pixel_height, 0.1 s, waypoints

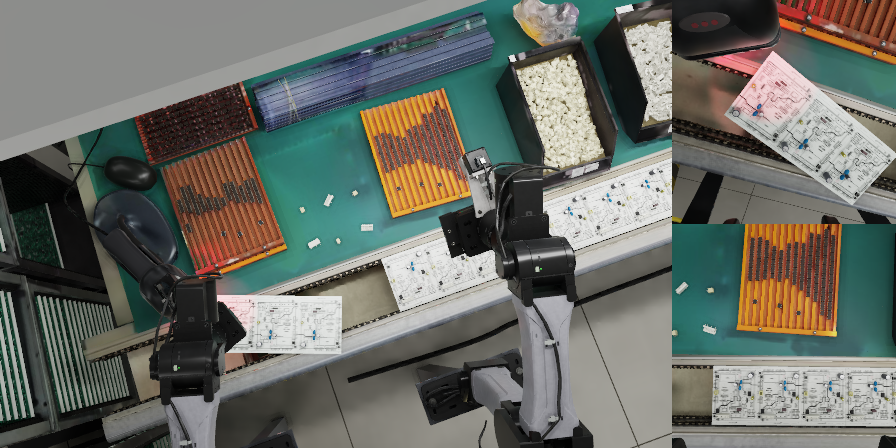R 214 1021 213, -14 89 44, 94 -2 34, 92. L -199 1105 36, -5 97 22, 78 -9 62, 39. Camera 1337, 0 98 19, 100 0 0

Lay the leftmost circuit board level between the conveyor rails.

L227330207502488499499
